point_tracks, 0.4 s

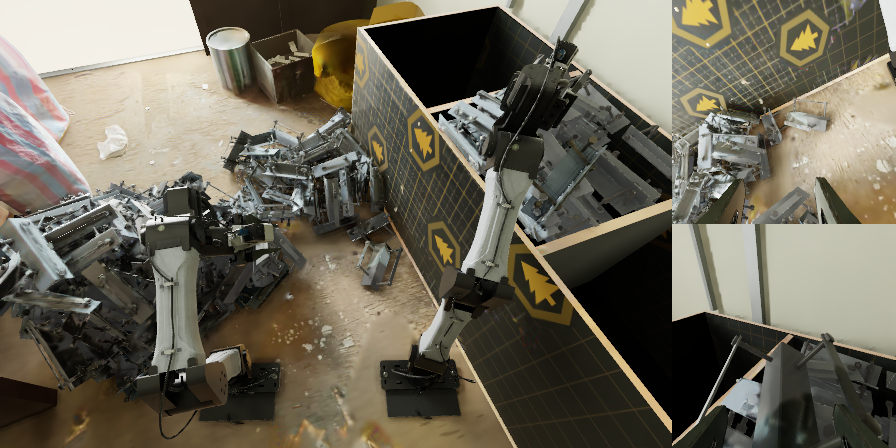R 426 -275 689, 65 -60 47, 76 55 -36, 71. L -132 31 729, 85 -3 52, 12 98 -15, 47. Camera 964, 1 -56 -83
0: (524.1, 113.7, 0.633)
1: (526.0, 78.4, 0.705)
2: (570.1, 96.6, 0.673)
10: (215.6, 241.7, 0.666)
11: (275.5, 254.4, 0.724)
12: (272.4, 223.1, 0.734)

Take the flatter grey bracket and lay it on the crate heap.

0: (519.6, 114.4, 0.611)
1: (523.0, 76.7, 0.682)
2: (569.4, 95.5, 0.647)
10: (215.6, 241.7, 0.666)
11: (275.5, 254.2, 0.724)
12: (272.4, 223.2, 0.734)
